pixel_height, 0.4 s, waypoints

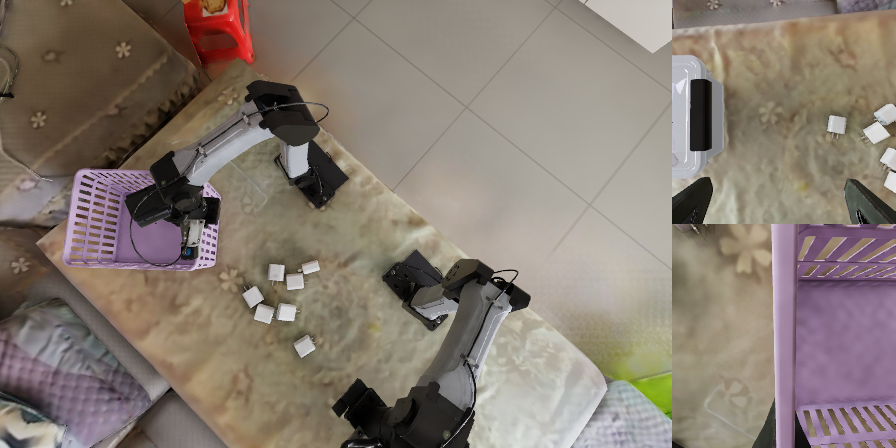R -326 856 135, -9 98 -20, -100 -8 3, 3. L 39 687 -264, -35 89 -30, -65 0 76, 92. Camera 987, 0 99 15, 100 0 0

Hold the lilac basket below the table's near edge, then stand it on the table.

R204223191499503501497 L357424300
